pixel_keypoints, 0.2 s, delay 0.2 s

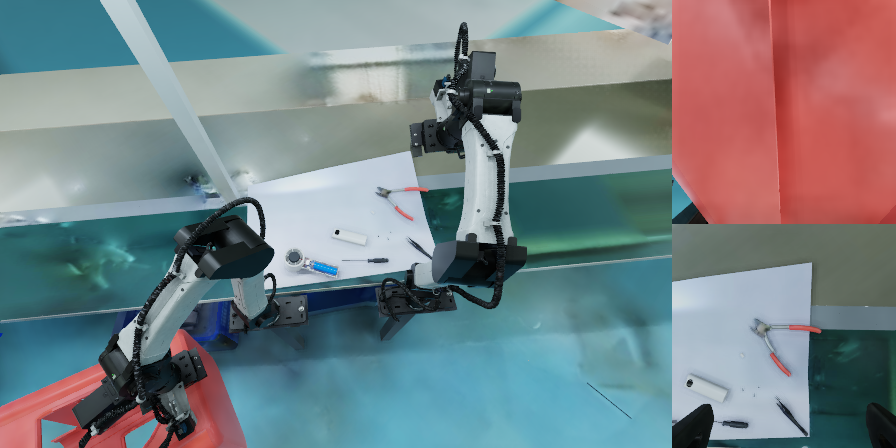R 224 -179 694, -5 1 100, 99 -10 5, 94. L -348 354 678, -10 54 84, -83 42 -37, 81. Camera 1510, -2 -47 -88

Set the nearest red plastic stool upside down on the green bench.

R620358500 L304669413290723380324698390
